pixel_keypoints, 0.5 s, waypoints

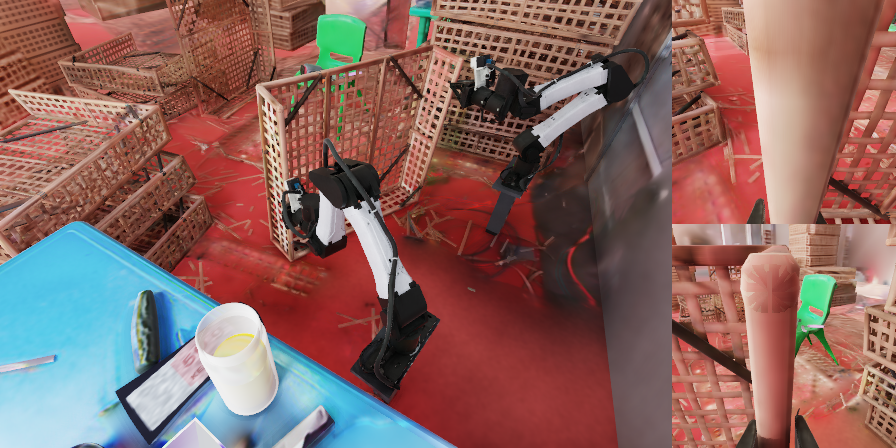R 387 -450 1140, -56 -59 58, 83 -40 39, 17. L -149 -68 1072, -54 -49 69, 84 -38 39, 17. Camera 738, 0 -72 -69

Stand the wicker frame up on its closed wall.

R648313500610298495627287507 L471498496464466507441479492
